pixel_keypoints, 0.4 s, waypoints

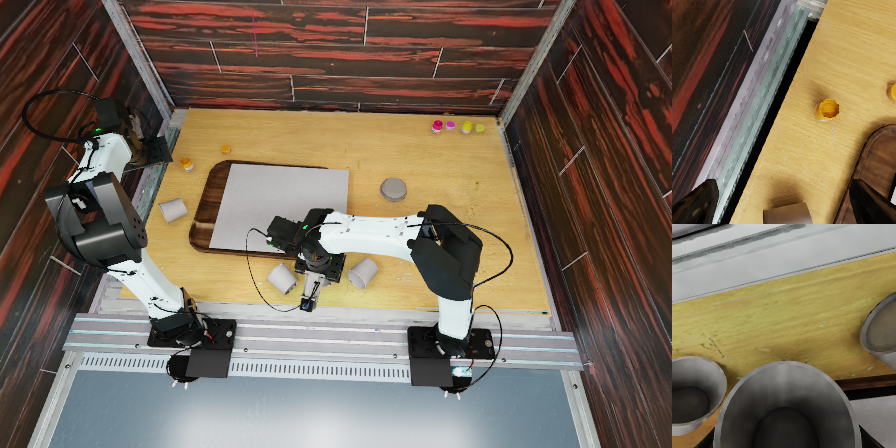R -33 114 876, 4 37 93, -97 -22 13, 60. L -497 -173 942, -21 -3 98, 94 -30 19, 87. Camera 886, 1 -50 -86

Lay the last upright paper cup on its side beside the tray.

R481551517498576516471565514 L300393501337395501292412499
